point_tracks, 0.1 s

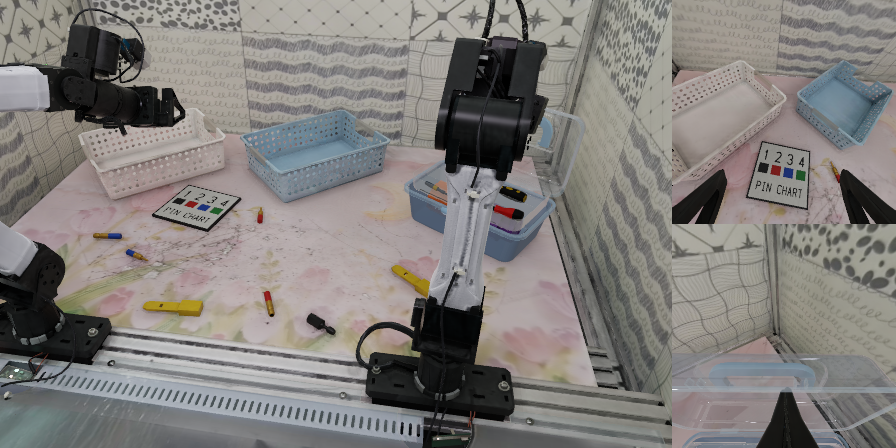R 360 -208 979, 62 -8 78, 74 39 -55, 0. L -333 -205 976, 27 -4 96, 96 3 -27, 94. Camera 638, 0 -81 -59
0: (504.3, 106.7, 0.886)
1: (523.3, 111.4, 0.984)
2: (533.4, 114.3, 0.973)
10: (113.8, 102.6, 0.860)
11: (184.4, 113.3, 0.960)
12: (131.2, 115.1, 0.991)

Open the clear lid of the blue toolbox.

0: (498.3, 105.3, 0.870)
1: (515.9, 112.2, 0.971)
2: (526.3, 114.7, 0.960)
10: (113.8, 102.5, 0.860)
11: (184.3, 113.2, 0.960)
12: (131.2, 115.0, 0.991)
